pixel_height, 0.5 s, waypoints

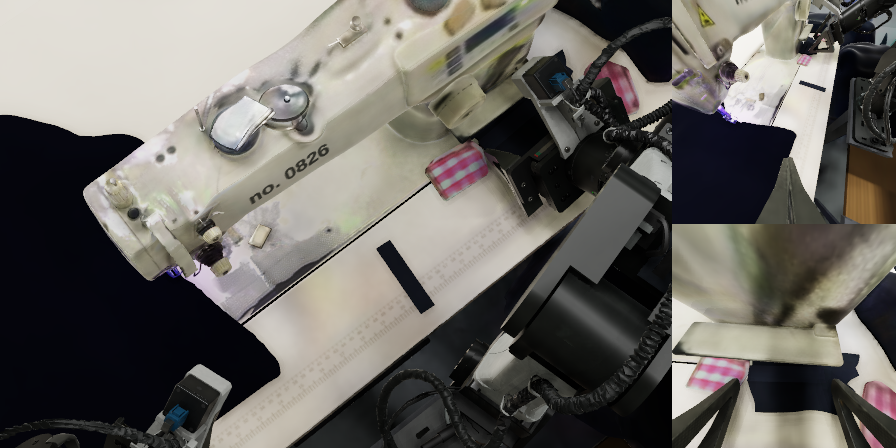R 195 978 355, -49 64 58, 75 -3 66, 92. L -107 896 67, 43 58 70, 85 0 -52, 0. Camera 1005, 0 97 25, 100 0 0

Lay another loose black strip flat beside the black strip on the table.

R526117030506501502501 L212410110
